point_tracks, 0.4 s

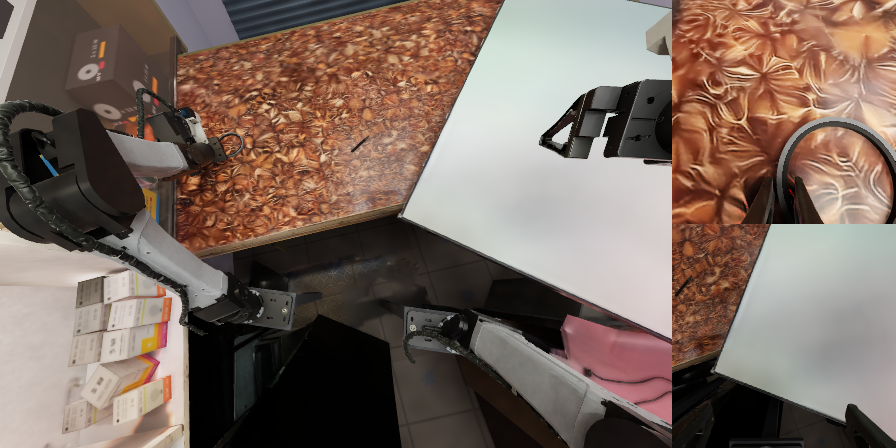R 319 -103 272, 13 -18 98, 99 11 -11, 93. L -376 -234 680, -13 -44 89, 96 -27 1, 16. Camera 567, -7 -29 -95
0: (761.9, 109.9, 0.155)
1: (541.6, 138.2, 0.278)
2: (642.5, 144.7, 0.266)
10: (199.1, 155.1, 0.573)
11: (221.2, 147.4, 0.680)
12: (209.9, 150.5, 0.679)

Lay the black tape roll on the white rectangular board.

0: (761.9, 109.9, 0.155)
1: (541.6, 138.3, 0.278)
2: (642.4, 144.8, 0.266)
10: (200.4, 156.2, 0.576)
11: (220.3, 149.7, 0.684)
12: (213.5, 151.6, 0.683)
